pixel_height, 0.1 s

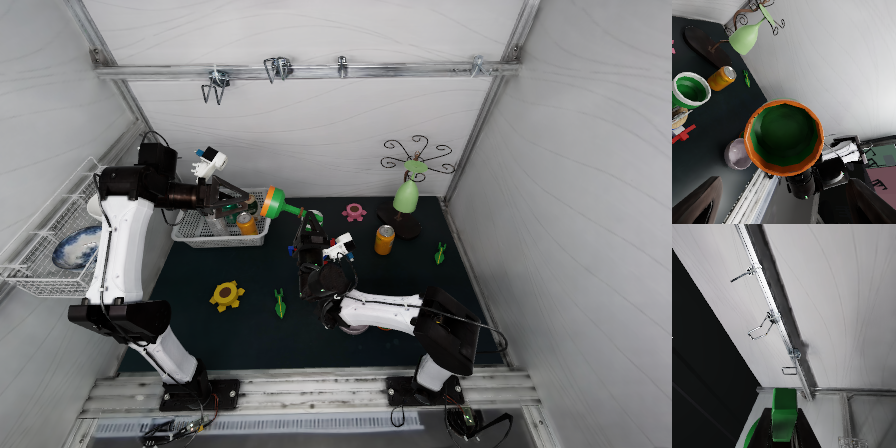R -67 502 448, -8 -31 95, -38 89 26, 12. L -215 444 447, 94 29 17, 33 -81 -49, 88. Camera 882, 0 76 65, 100 0 0

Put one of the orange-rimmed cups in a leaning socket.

R309218380500500500488 L252200435499503501501
